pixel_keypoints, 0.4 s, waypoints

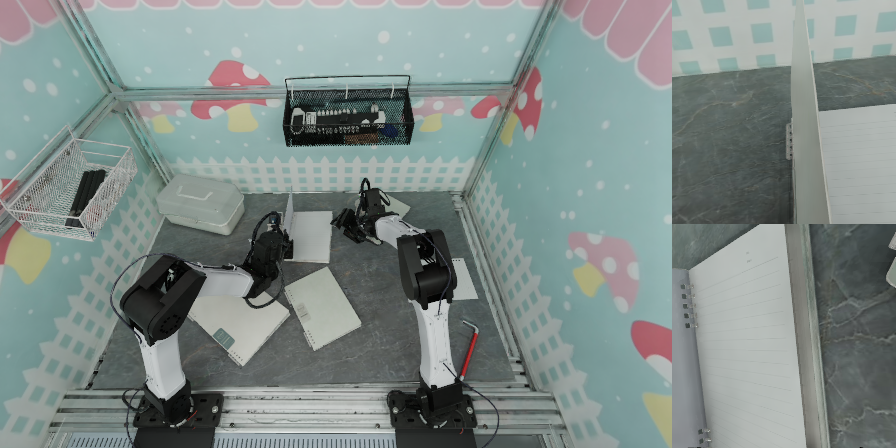R 13 12 1042, -59 9 80, 69 57 45, 61. L -173 27 972, 3 -53 85, 100 8 1, 23. Camera 882, -1 -64 -77

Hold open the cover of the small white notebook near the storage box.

R524524550495514542508528543 L411551507431513494422516508
